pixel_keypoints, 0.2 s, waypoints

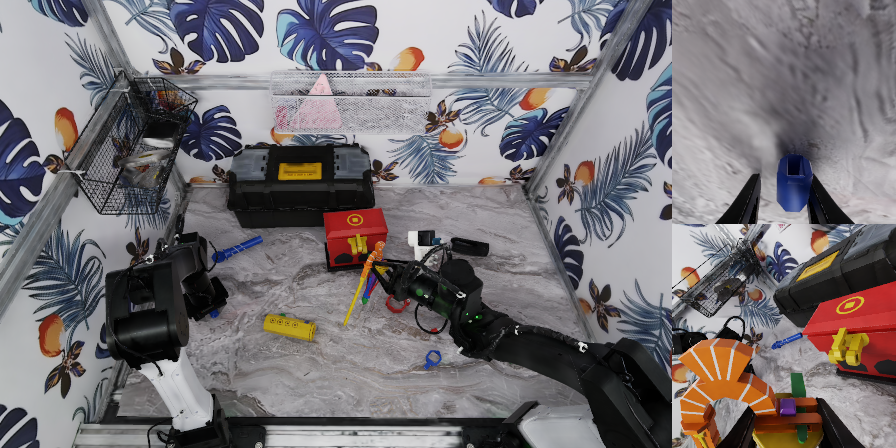R 94 88 805, -75 -39 53, 58 -1 81, 41. L -317 228 951, -2 66 75, 79 -46 42, 34. Camera 900, 0 -63 -78

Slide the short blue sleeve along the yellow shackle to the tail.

R592601500541562521546560480 L365594503389619506366639505
